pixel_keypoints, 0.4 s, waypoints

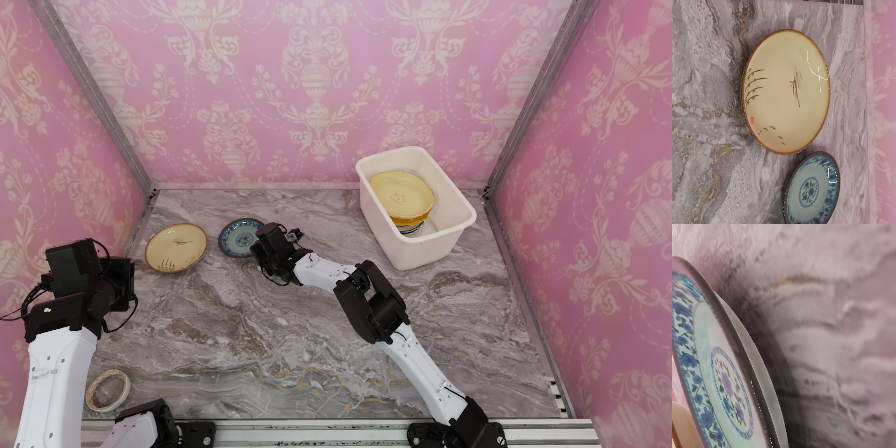R -229 78 1043, -58 -8 81, 41 83 38, 7. L -442 104 750, -22 -12 97, 9 -99 -10, 29. Camera 883, 0 -62 -78

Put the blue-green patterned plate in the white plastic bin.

R442539465422524469426532466 L268599500292555500291593500
